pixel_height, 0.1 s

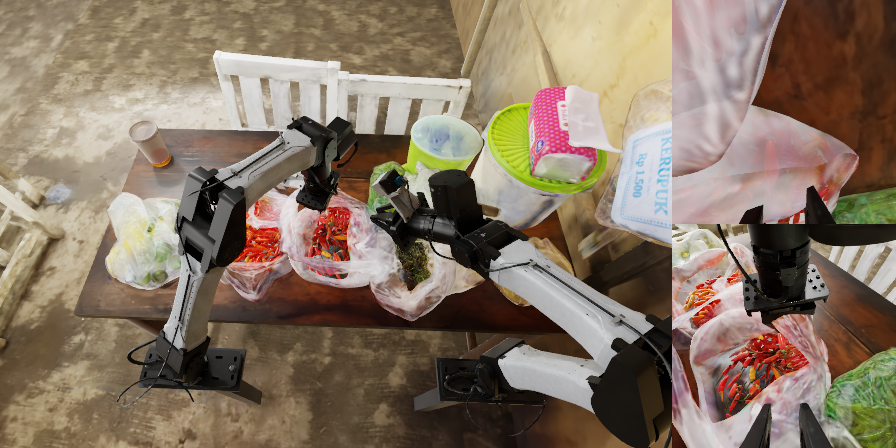R 89 643 388, -68 55 49, 59 2 81, 21. L -36 751 478, 1 100 3, 41 -3 91, 26. Camera 831, 0 87 50, 100 0 0

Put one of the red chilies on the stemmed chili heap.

R373217187503494503499 L322210070495495501499
